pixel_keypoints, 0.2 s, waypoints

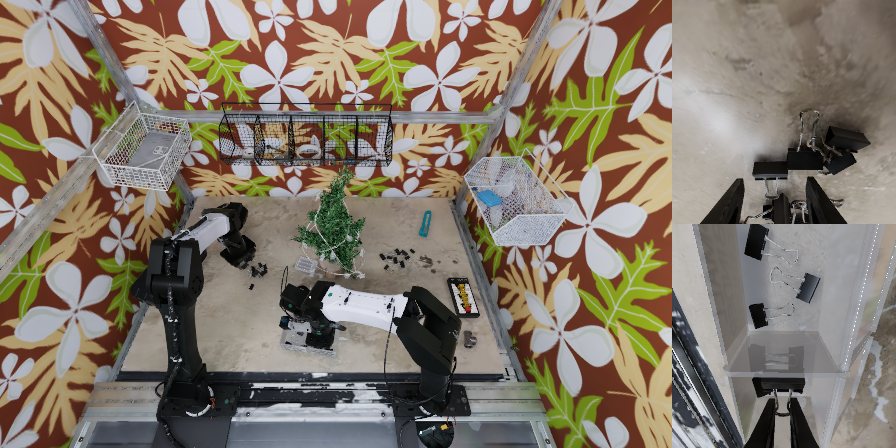R -38 324 811, -1 64 77, 14 -76 63, 10. L -324 137 1007, 1 63 78, 65 -59 48, 40. Camera 891, 0 -64 -77

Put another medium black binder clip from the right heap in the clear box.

R484649522486678522487666515 L400532508417552509402572503
